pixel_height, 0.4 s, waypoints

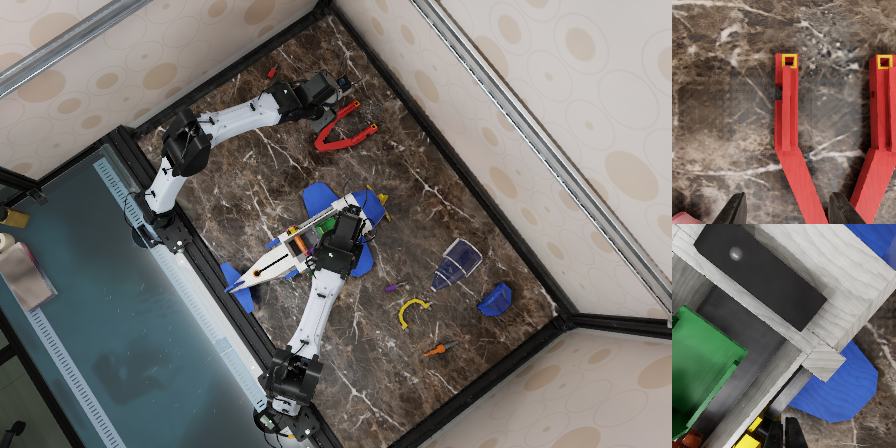R 17 1236 132, 8 97 23, 94 0 -35, 3. L -24 1257 504, 35 90 26, 58 0 -82, 45. Camera 1346, 0 99 15, 100 0 0

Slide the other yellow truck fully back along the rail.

R339247112502501499499 L327112089500500500500
